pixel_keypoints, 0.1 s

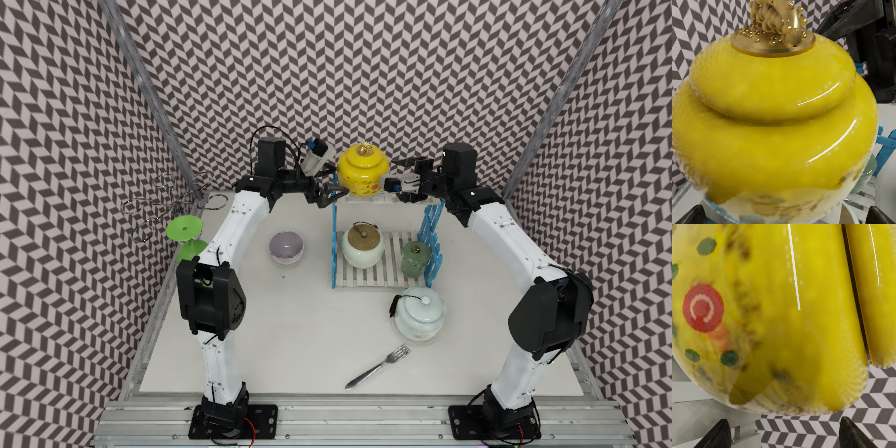R 151 -130 838, -65 -33 69, 3 -91 -40, 61. L 5 -112 828, 90 -8 43, 36 71 -61, 88. Camera 882, 0 -64 -77

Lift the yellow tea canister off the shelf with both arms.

R597442502556449505561399502 L458437502510456503493415507
